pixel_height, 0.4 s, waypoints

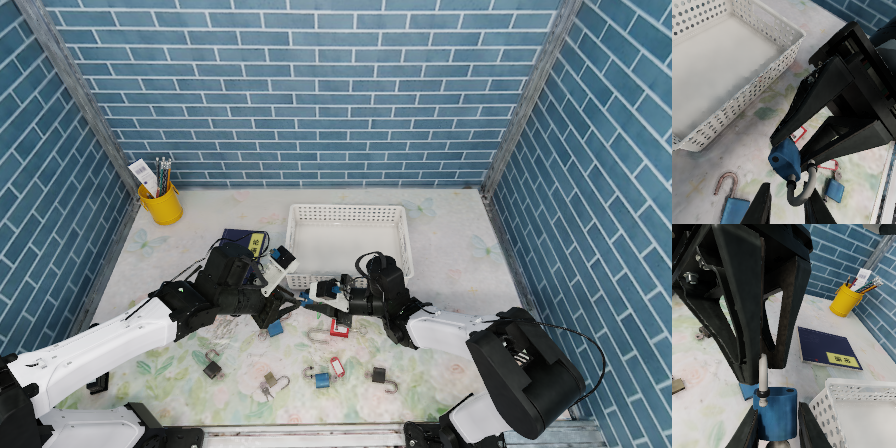R -47 714 386, -94 28 19, 11 -29 95, 30. L -85 692 371, 70 64 32, 57 -22 -79, 24. Camera 868, 1 77 64, 100 -1 0

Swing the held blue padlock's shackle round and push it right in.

R310299154500500500470 L290297194502499494477
